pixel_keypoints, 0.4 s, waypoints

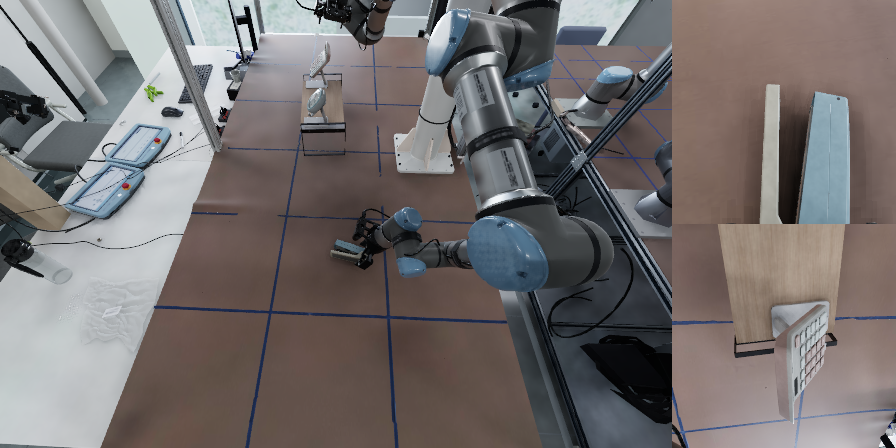R -25 -843 1262, -19 7 98, -98 -10 -18, 88. L 88 115 1113, -40 42 81, 27 -79 55, 85. Camera 1007, 0 -57 -83

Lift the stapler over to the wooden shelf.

R500169500 L540528501526536492521557512
